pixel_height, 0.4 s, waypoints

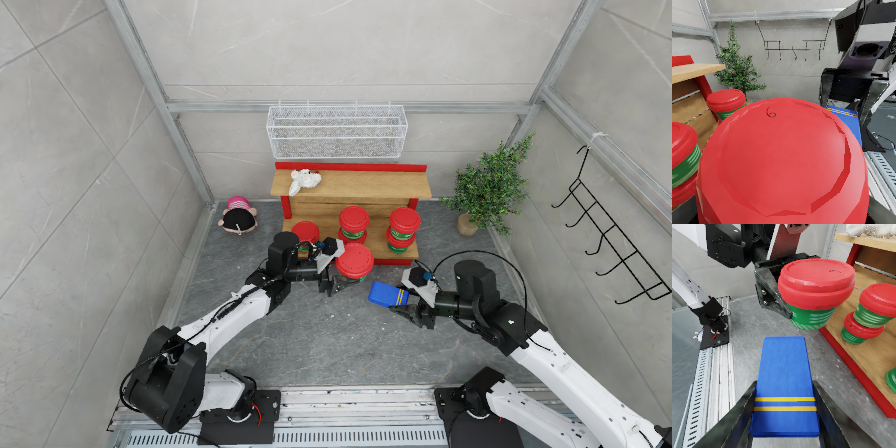R 148 640 303, -84 44 31, 35 1 94, 50. L 45 629 384, 98 16 15, 15 1 -99, 77. Camera 879, 0 77 64, 100 0 0

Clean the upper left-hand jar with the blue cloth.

R391294251501501500457 L352269246494501502459
